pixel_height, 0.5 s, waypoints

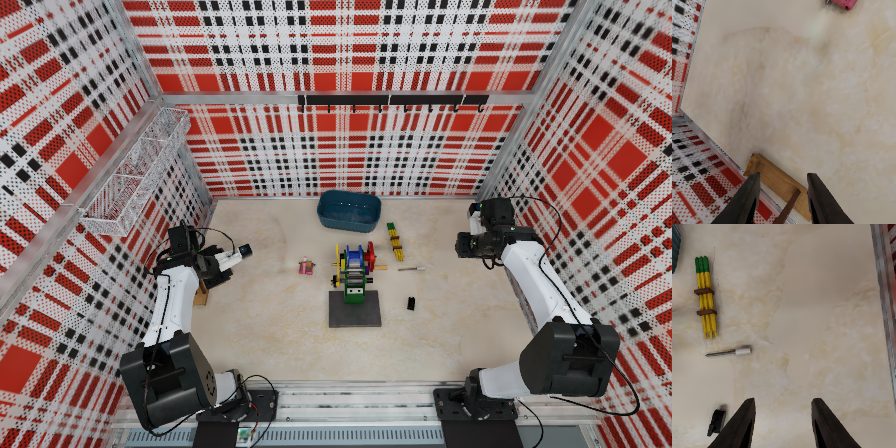R 375 699 492, 1 85 52, 100 2 -5, 39. L -316 729 450, 13 81 57, 43 47 -77, 34. Camera 895, 0 77 64, 100 0 0

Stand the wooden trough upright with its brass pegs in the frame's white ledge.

R465248195500500500499 L191270157432524553501
